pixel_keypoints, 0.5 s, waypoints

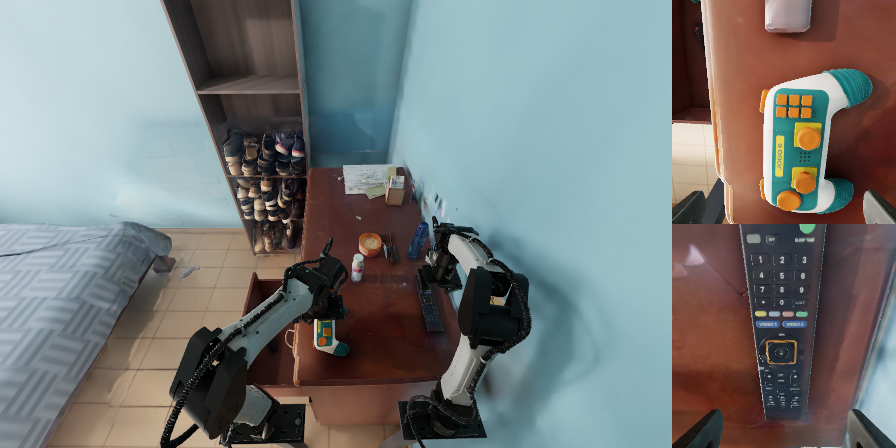R 321 217 834, 0 76 65, 100 2 -2, 75. L -50 267 754, 1 55 83, 100 -6 3, 94. Camera 839, 0 -70 -72

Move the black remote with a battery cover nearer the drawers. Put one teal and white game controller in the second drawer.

R608563500584599500611600500 L485626512507644508466645509
